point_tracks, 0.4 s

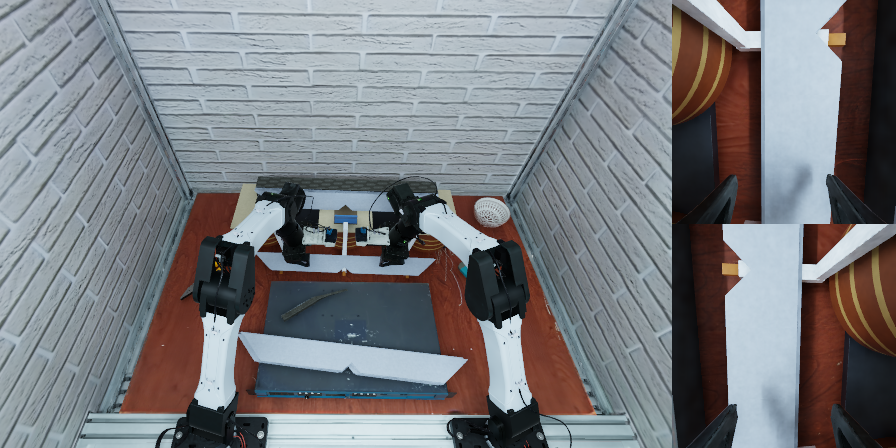R 134 84 989, -33 51 79, 2 -84 55, 67. L -84 85 995, 29 54 79, -3 83 -56, 66. Camera 890, 1 -63 -78
0: (402.9, 232.8, 0.894)
1: (383.3, 266.8, 0.965)
2: (381.7, 240.2, 1.012)
10: (290.4, 231.5, 0.901)
11: (305.7, 266.6, 0.971)
12: (308.0, 240.5, 1.020)

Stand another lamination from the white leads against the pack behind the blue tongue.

0: (402.6, 238.9, 0.906)
1: (383.5, 274.2, 0.969)
2: (381.4, 248.9, 1.022)
10: (290.5, 235.7, 0.908)
11: (306.5, 271.8, 0.971)
12: (308.7, 246.6, 1.023)
